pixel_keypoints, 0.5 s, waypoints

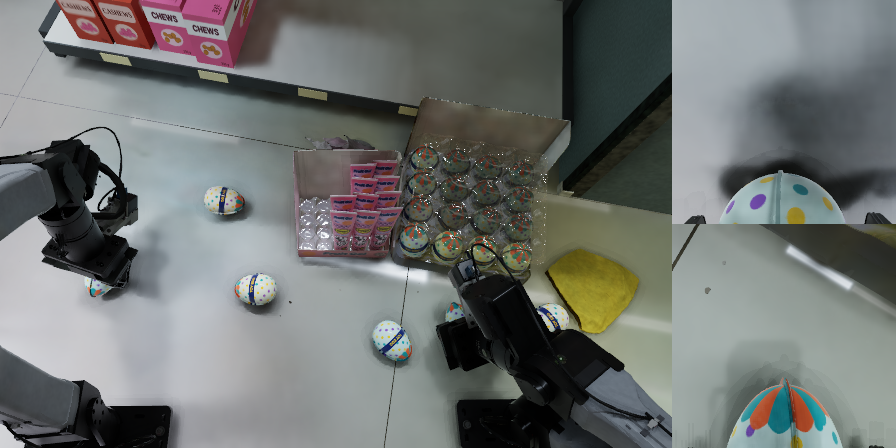R 202 161 763, -17 0 99, 94 -31 16, 75. L -377 82 776, -10 57 82, 95 31 -10, 72. Camera 785, 3 -39 -92

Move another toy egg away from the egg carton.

R665678500603664501649638499 L244515501290588501247564499
